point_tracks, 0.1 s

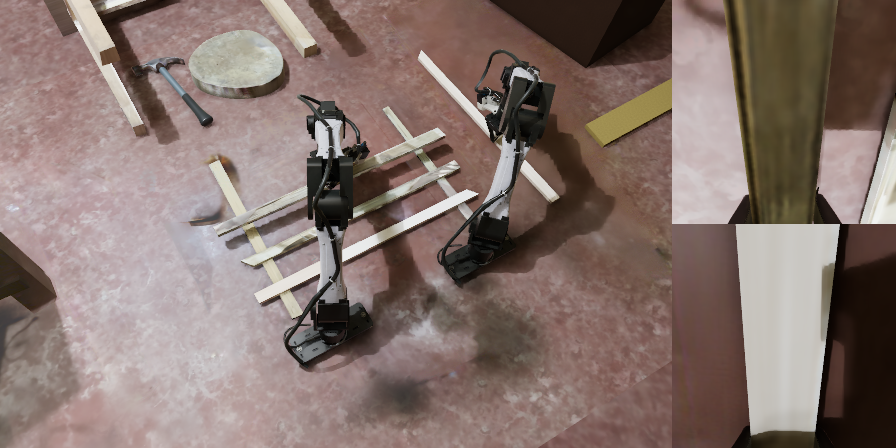R 485 -262 1625, 0 50 87, 86 -44 25, 31. L -20 -117 1473, 0 49 87, 46 78 -43, 32. Camera 1292, 0 -50 -87
0: (509.0, 109.2, 1.521)
1: (491.3, 139.9, 1.618)
2: (504.6, 133.1, 1.631)
10: (328.1, 154.4, 1.369)
11: (332.9, 187.9, 1.462)
12: (324.2, 173.8, 1.485)

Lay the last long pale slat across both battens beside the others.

0: (510.2, 105.8, 1.515)
1: (496.6, 134.0, 1.618)
2: (501.9, 131.3, 1.623)
10: (332.1, 158.4, 1.400)
11: (333.5, 187.4, 1.499)
12: (330.1, 182.1, 1.508)
